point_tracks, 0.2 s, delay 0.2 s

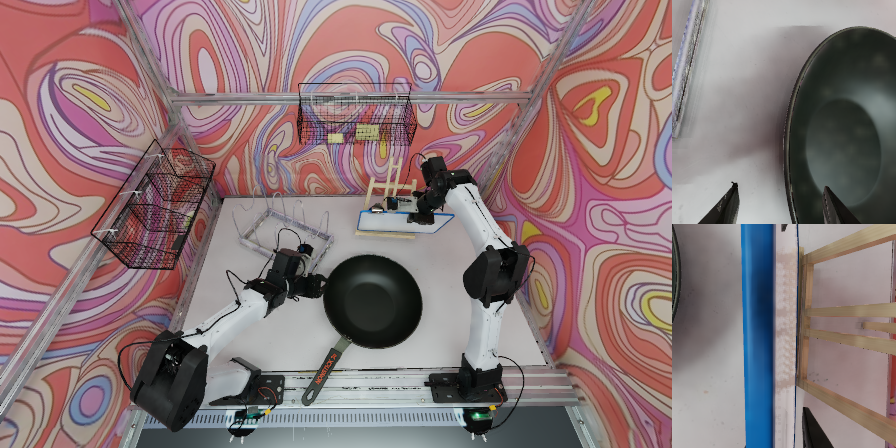R 241 -21 906, -28 37 89, 5 -92 40, 21. L -51 182 852, 56 10 82, 82 1 -57, 49. Camera 884, 0 -63 -78
0: (430.0, 201.6, 0.800)
1: (409.2, 223.2, 0.898)
2: (408.5, 212.1, 0.914)
10: (292.8, 285.7, 0.754)
11: (328.5, 283.7, 0.833)
12: (310.9, 280.9, 0.872)

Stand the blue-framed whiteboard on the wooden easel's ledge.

0: (429.7, 197.7, 0.799)
1: (408.3, 214.6, 0.909)
2: (408.3, 196.3, 0.918)
10: (292.8, 285.7, 0.754)
11: (328.5, 283.7, 0.833)
12: (310.9, 280.8, 0.872)
